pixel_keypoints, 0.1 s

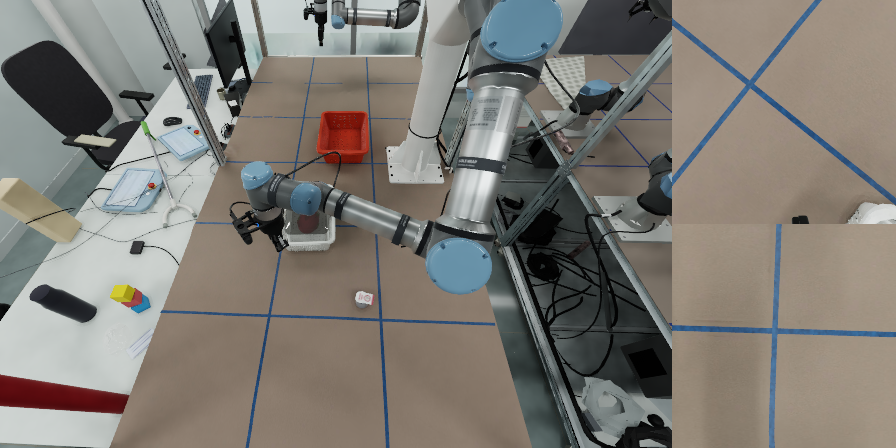R -90 -1127 1770, -1 53 85, 5 -84 53, 87. L -185 79 928, 3 65 76, -59 -60 53, 1. Camera 1022, -2 -58 -81

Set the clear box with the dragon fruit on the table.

L440468579446502568448505575
